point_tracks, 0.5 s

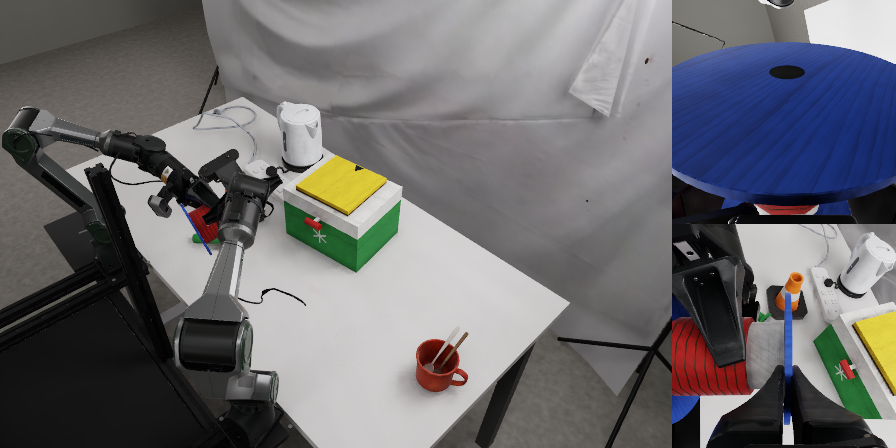R -192 -45 1087, -22 2 98, 85 -49 20, 5. L -247 -23 1131, 75 60 -27, 0 41 91, 74. Camera 1037, 0 -74 -68
0: (244.0, 197.7, 0.970)
1: (235.7, 204.7, 1.085)
2: (246.5, 198.8, 1.090)
10: (180.6, 180.2, 1.164)
11: (223.3, 222.3, 1.174)
12: (214.2, 203.2, 1.088)

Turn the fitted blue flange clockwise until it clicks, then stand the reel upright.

0: (244.1, 197.5, 0.972)
1: (231.1, 207.6, 1.084)
2: (250.3, 196.9, 1.093)
10: (180.5, 180.5, 1.163)
11: (223.0, 221.2, 1.169)
12: (215.4, 204.8, 1.095)
